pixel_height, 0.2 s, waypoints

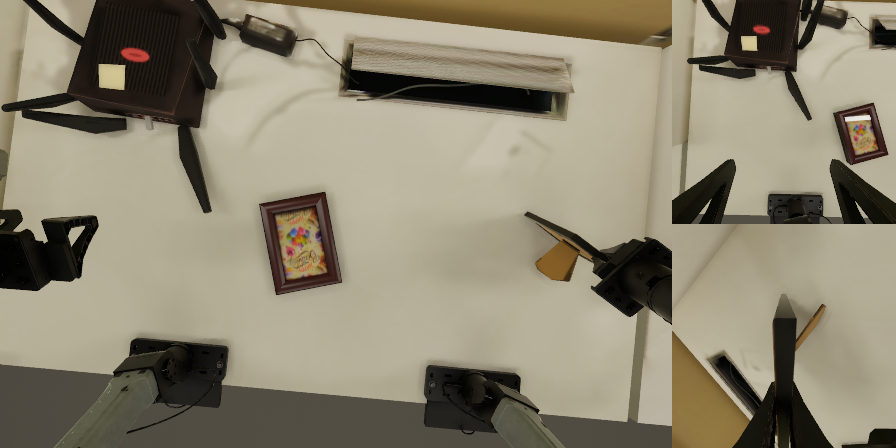R 450 532 -47, 18 95 24, -57 30 -76, 13. L -336 403 11, 4 89 45, 100 0 -8, 91. Camera 707, 2 100 2, 100 -2 0

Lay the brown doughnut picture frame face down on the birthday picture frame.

R599260199502475483487 L051222305501500500501
